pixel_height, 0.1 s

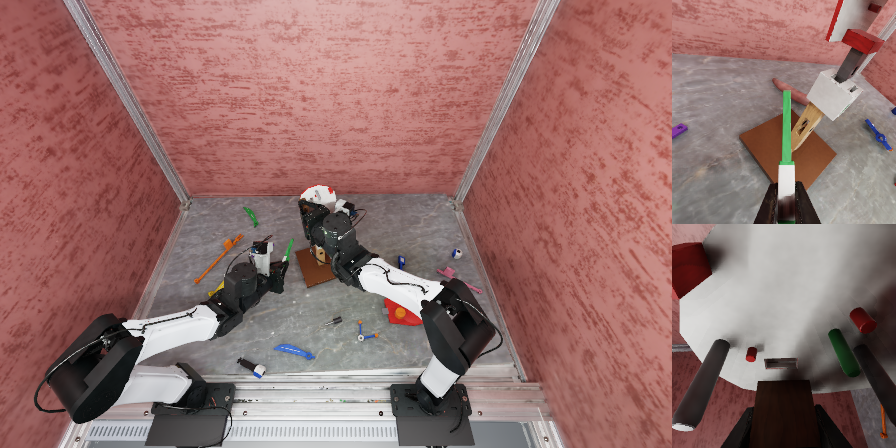R -87 581 532, -57 6 82, 4 100 -4, 34. L -153 736 451, 46 35 82, 88 -29 -37, 9. Camera 889, 0 77 64, 100 0 0

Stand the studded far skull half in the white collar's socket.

R301210315505497502466 L284264153500500500491
